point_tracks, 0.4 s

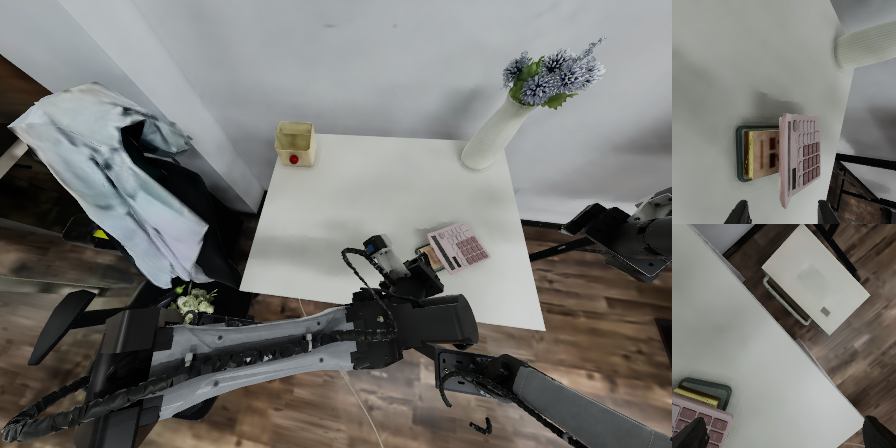R 506 40 420, 31 15 94, 66 68 -32, 89. L 173 80 450, 46 -42 78, 57 -54 -62, 39. Camera 614, -6 -39 -92
0: (654.9, 238.6, 0.307)
1: (560.5, 225.3, 0.438)
2: (617.0, 263.7, 0.403)
10: (404.7, 300.4, 0.356)
11: (427.9, 255.2, 0.432)
12: (405.6, 266.9, 0.469)

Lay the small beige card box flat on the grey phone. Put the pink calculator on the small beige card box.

10: (404.4, 300.6, 0.357)
11: (427.9, 255.7, 0.433)
12: (405.2, 267.5, 0.470)
